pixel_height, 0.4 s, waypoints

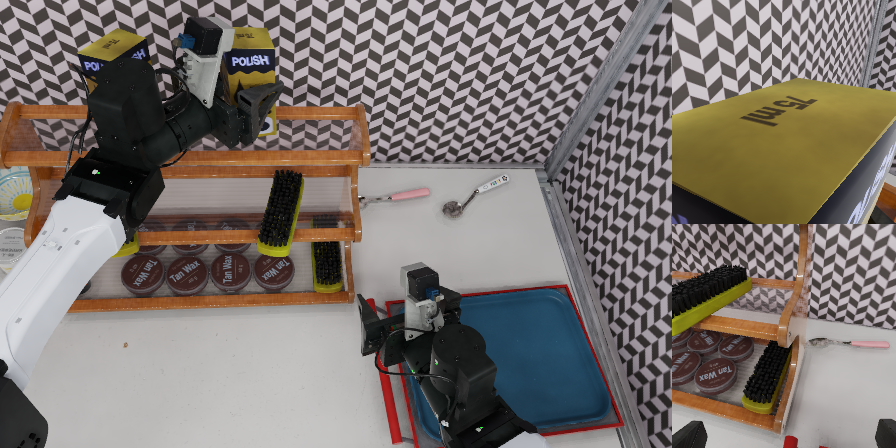R 141 710 363, -31 27 91, 95 0 33, 92. L -60 504 558, 66 2 75, 75 -2 -66, 70. Camera 895, 7 83 56, 100 -9 0

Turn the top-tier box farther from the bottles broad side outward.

R393294184499500500501 L256088368500500501495
